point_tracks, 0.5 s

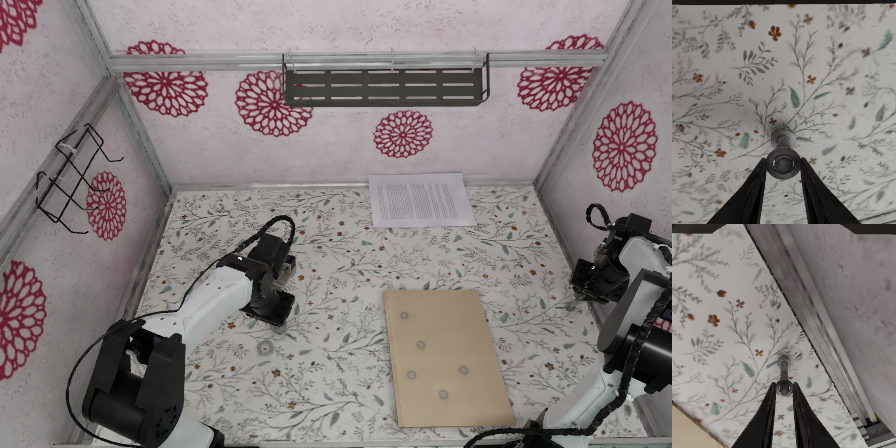R 570 163 914, 10 50 86, 85 40 -34, 18. L -135 201 881, 8 47 88, 93 27 -24, 36. Camera 882, -1 -64 -77
0: (607.6, 274.1, 0.811)
1: (573.7, 290.8, 0.921)
2: (591.3, 298.4, 0.908)
10: (262.2, 297.2, 0.776)
11: (286.9, 318.1, 0.874)
12: (264.3, 309.9, 0.888)

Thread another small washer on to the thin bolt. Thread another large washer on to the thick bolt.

0: (606.3, 275.4, 0.818)
1: (574.1, 292.8, 0.926)
2: (588.6, 299.0, 0.915)
10: (263.3, 298.3, 0.783)
11: (286.0, 319.1, 0.882)
12: (266.4, 311.9, 0.893)
